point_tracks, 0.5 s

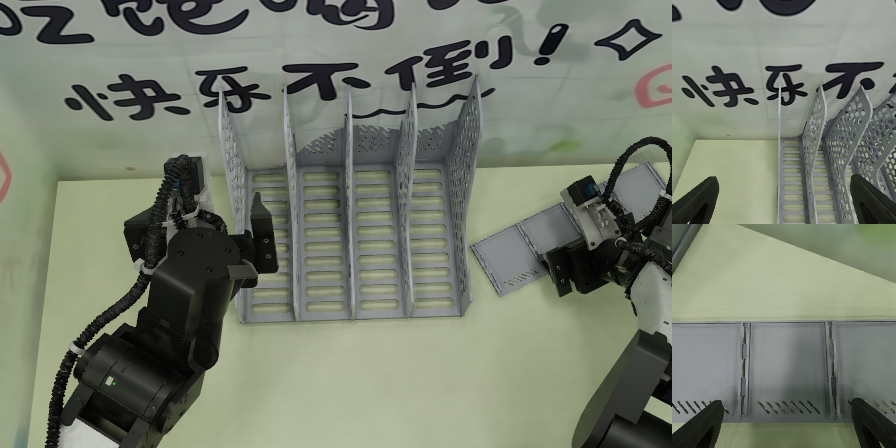R 341 33 1077, -26 -16 95, 90 -40 18, 93. L -129 -18 767, -1 -66 75, 100 -5 -2, 93. Camera 1050, 0 -36 -93
0: (623.7, 263.7, 0.963)
1: (538.5, 262.4, 1.067)
2: (604.0, 231.0, 1.087)
10: (195.6, 291.4, 0.677)
11: (265.4, 204.0, 0.765)
12: (156.2, 209.1, 0.768)

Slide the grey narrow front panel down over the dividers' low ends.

0: (619.8, 265.8, 0.974)
1: (536.3, 264.5, 1.080)
2: (602.0, 232.8, 1.099)
10: (195.6, 291.3, 0.676)
11: (265.7, 204.2, 0.765)
12: (155.8, 209.3, 0.768)
